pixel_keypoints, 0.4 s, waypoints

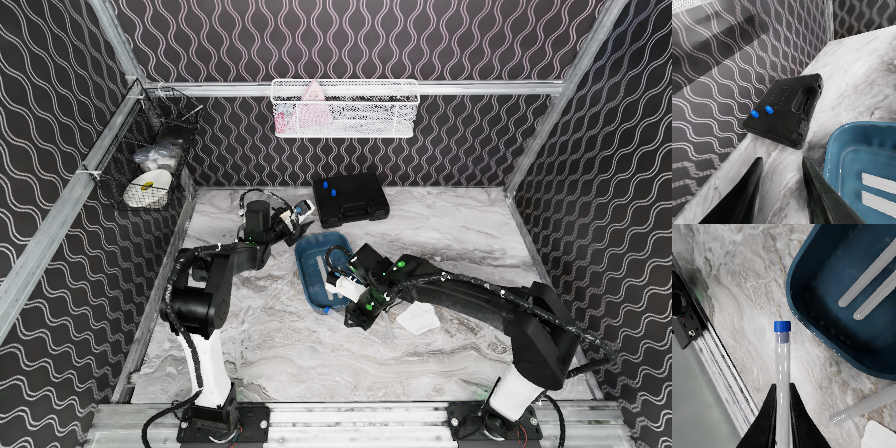R 34 235 816, -46 62 64, 51 -41 76, 13. L -88 -20 982, 64 -35 69, 59 80 -13, 42. Camera 886, 0 -62 -78

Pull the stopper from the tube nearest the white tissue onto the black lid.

R533555555497599517501599506 L416568420457549428447515396
